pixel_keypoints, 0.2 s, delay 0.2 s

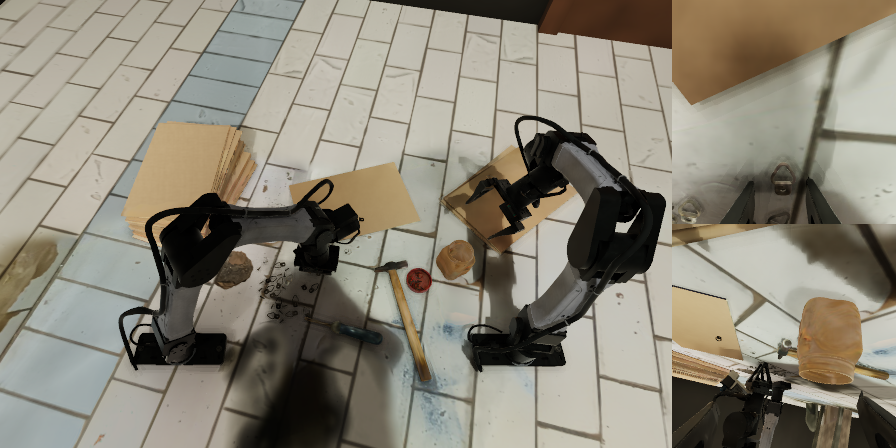R 344 -13 921, -58 51 63, 45 85 -28, 91. L -46 118 994, 0 50 87, 99 12 -7, 33. Camera 932, 0 -50 -86

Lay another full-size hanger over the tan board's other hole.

R690449500631460501659524499 L478545514482577514475575511
